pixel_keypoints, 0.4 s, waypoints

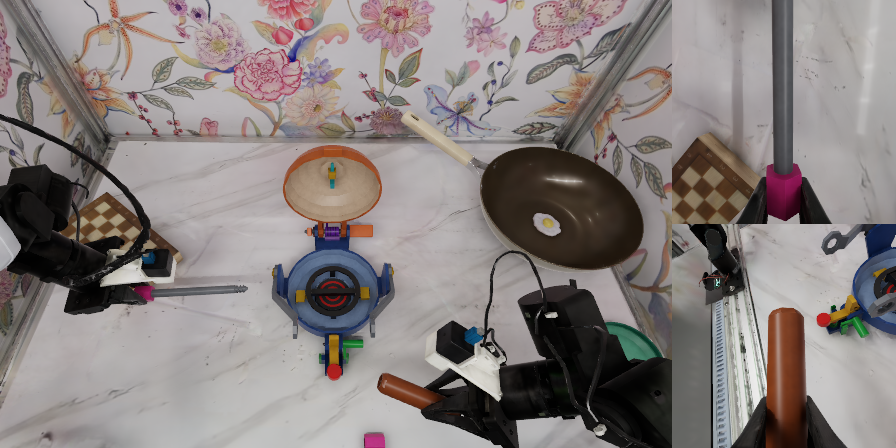R 123 223 499, -79 34 50, 25 -58 78, 25. L -303 105 612, 33 45 83, 7 87 -49, 22. Camera 696, 1 -58 -81

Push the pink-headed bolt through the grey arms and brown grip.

R694739492595763526592737467 L244608433316653451319633433
